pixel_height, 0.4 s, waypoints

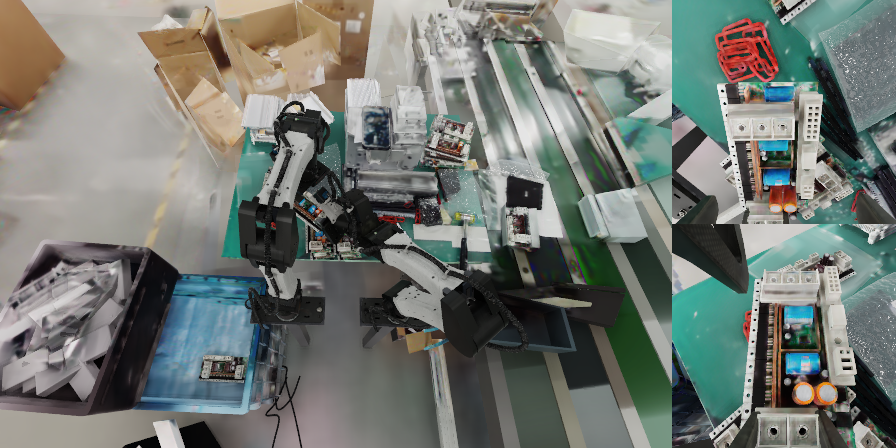R -23 774 418, -64 59 50, 62 0 79, 32. L -69 726 478, -6 100 5, 62 0 79, 81. Camera 905, 2 89 46, 100 -2 0

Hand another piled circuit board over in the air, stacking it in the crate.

R322219129499501499468 L306193161500500500501
